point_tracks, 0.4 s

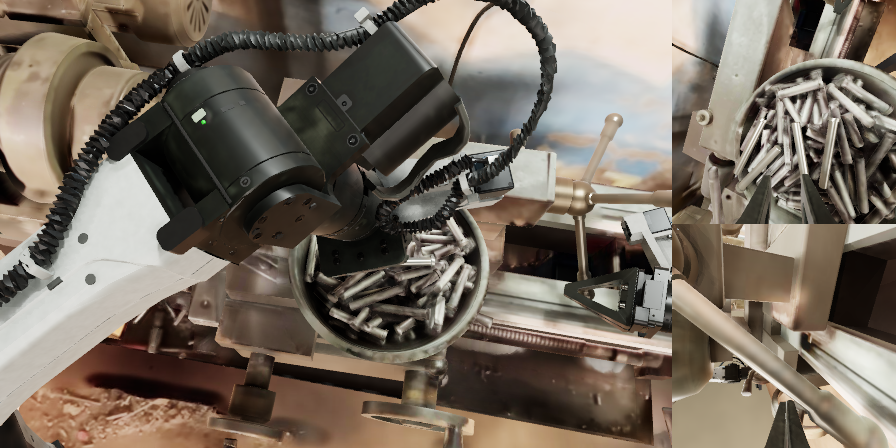R 288 80 648, -89 -14 44, 38 32 87, 0. L 43 -7 482, 36 9 93, 17 97 -16, 21. Camera 713, -1 -39 -92
0: (692.8, 311.5, 0.596)
1: (575.3, 289.1, 0.639)
2: (575.2, 292.6, 0.657)
10: (335.3, 196.7, 0.371)
11: (388.5, 238.1, 0.478)
12: (380.1, 193.6, 0.485)

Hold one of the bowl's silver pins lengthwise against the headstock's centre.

0: (692.8, 311.7, 0.596)
1: (575.2, 289.4, 0.639)
2: (575.1, 292.8, 0.657)
10: (352.0, 204.5, 0.371)
11: (403.5, 239.7, 0.479)
12: (386.8, 197.0, 0.488)
